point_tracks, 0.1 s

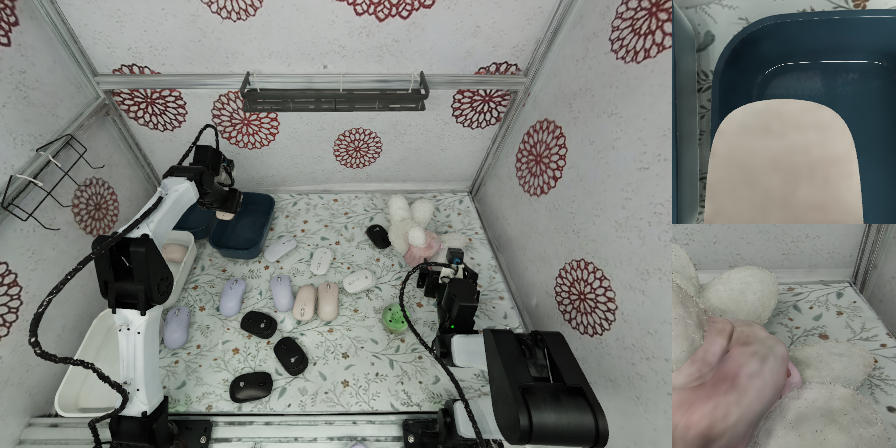R 281 107 787, 18 -58 80, 98 8 -16, 91. L -324 -57 912, 0 19 98, 99 16 -3, 54. Camera 796, 0 -64 -77
0: (449.5, 301.1, 0.692)
1: (421.9, 262.9, 0.796)
2: (466.2, 267.4, 0.779)
10: (212.7, 193.7, 0.794)
11: (240.7, 207.0, 0.911)
12: (216.7, 203.0, 0.913)

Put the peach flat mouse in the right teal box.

0: (449.5, 301.0, 0.692)
1: (422.0, 262.7, 0.796)
2: (466.2, 267.3, 0.778)
10: (213.3, 193.1, 0.799)
11: (239.1, 205.8, 0.916)
12: (219.0, 203.1, 0.918)
